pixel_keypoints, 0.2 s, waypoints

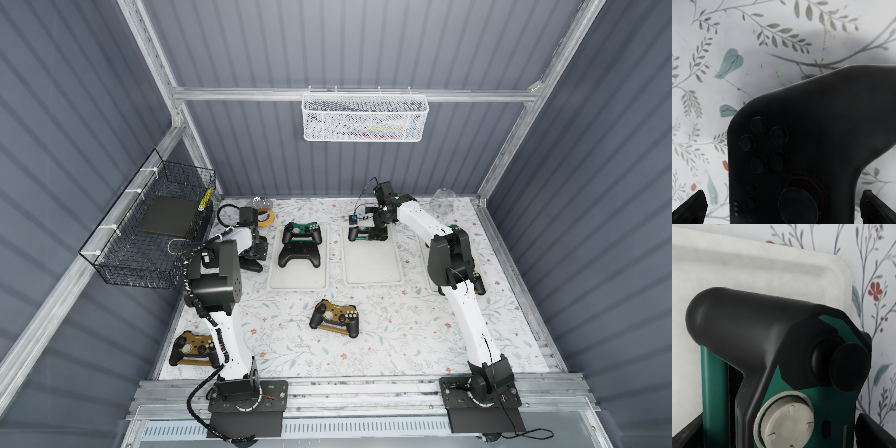R 123 19 1068, -38 34 86, -4 -94 35, 84. L -327 101 994, -35 29 89, 93 20 30, 92. Camera 867, 0 -64 -77

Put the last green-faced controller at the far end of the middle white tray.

R547491502532528501530486504 L413530504427544504396538505
